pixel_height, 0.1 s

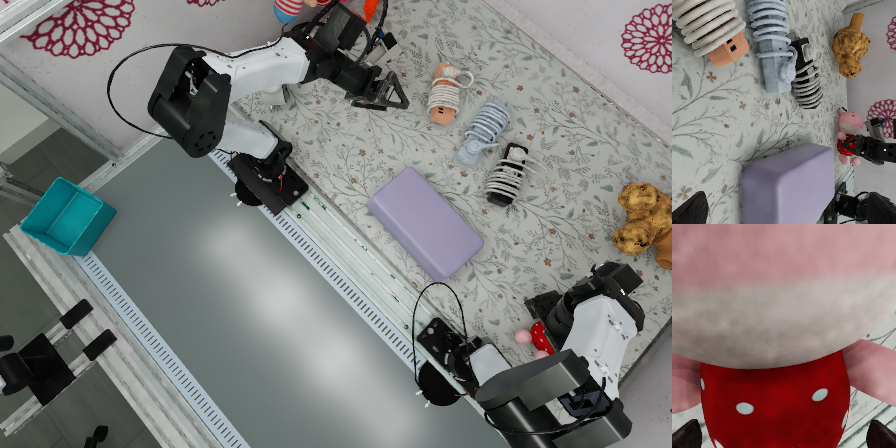R 443 814 -29, 19 93 -31, 26 -35 -90, 91. L 121 717 449, 83 50 -26, 35 -82 -46, 92. Camera 863, 0 97 25, 100 0 0

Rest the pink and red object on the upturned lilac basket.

R548337038500497501501 L383085168512486507460
